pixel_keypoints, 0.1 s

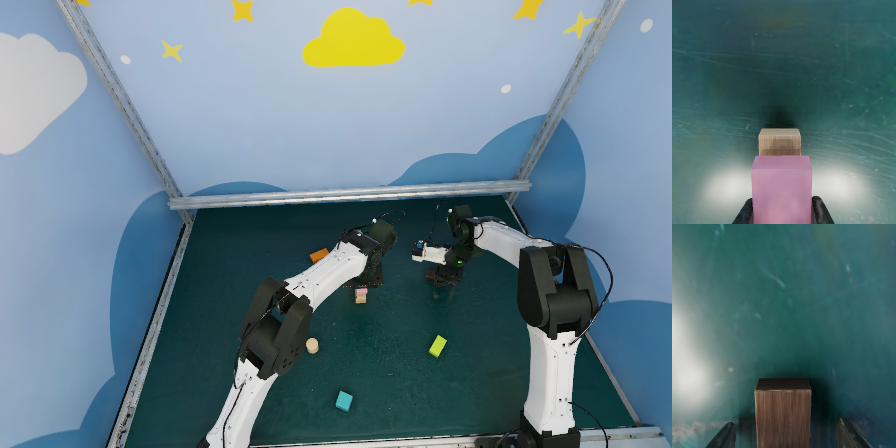R 303 151 935, -20 57 79, 35 -72 61, 61. L 69 160 871, 3 43 90, 100 -5 -1, 28. Camera 832, -3 -65 -76

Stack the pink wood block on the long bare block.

R622546500600591503604562497 L527569507529589505521589505
